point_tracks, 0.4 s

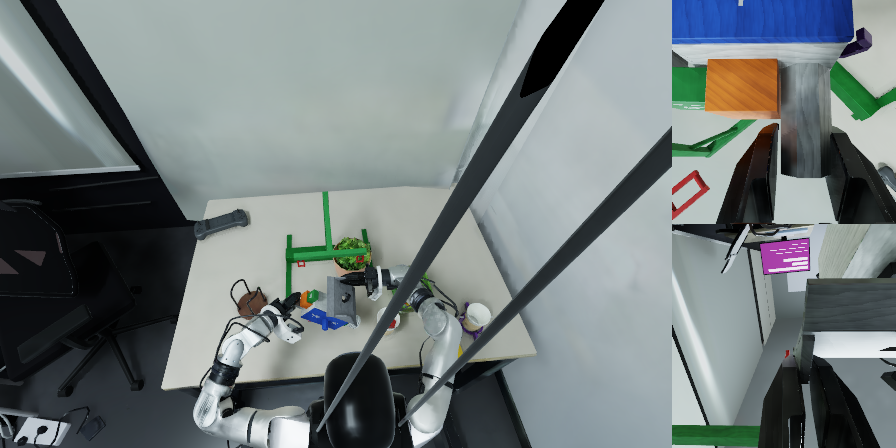R 23 156 873, -100 7 6, 1 73 -69, 5. L -115 209 868, 46 -32 83, -63 54 56, 24. Camera 1023, -1 -62 -78
0: (386.4, 276.3, 0.866)
1: (344.0, 275.0, 0.882)
2: (344.2, 282.4, 0.865)
10: (267.8, 322.4, 0.769)
11: (291.0, 300.9, 0.880)
12: (299.7, 294.6, 0.856)

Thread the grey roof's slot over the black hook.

0: (383.2, 278.6, 0.872)
1: (341.2, 278.0, 0.887)
2: (341.3, 283.9, 0.874)
10: (267.8, 322.3, 0.769)
11: (293.3, 299.1, 0.874)
12: (297.2, 296.3, 0.862)
